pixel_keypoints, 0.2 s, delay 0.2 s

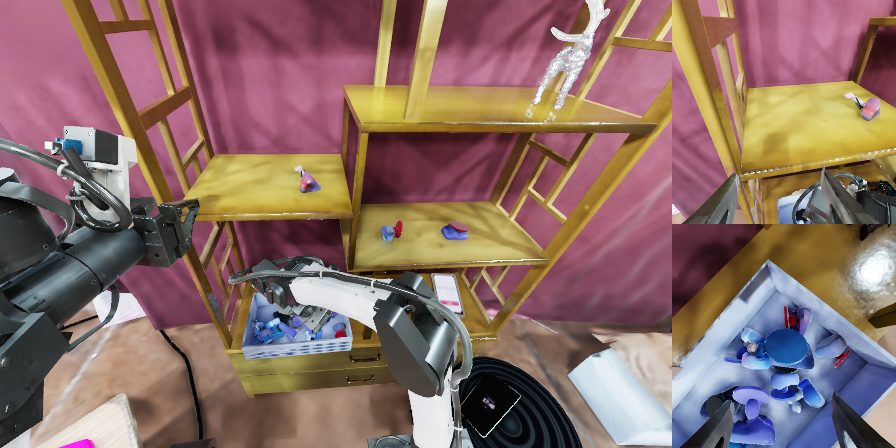R -55 223 689, 22 39 90, 77 50 -40, 67. L -226 -26 356, 9 -50 86, 100 8 -5, 57. Camera 724, 3 -78 -63

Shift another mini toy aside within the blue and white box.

R466617513471608514496642506 L258553500365475500308469501
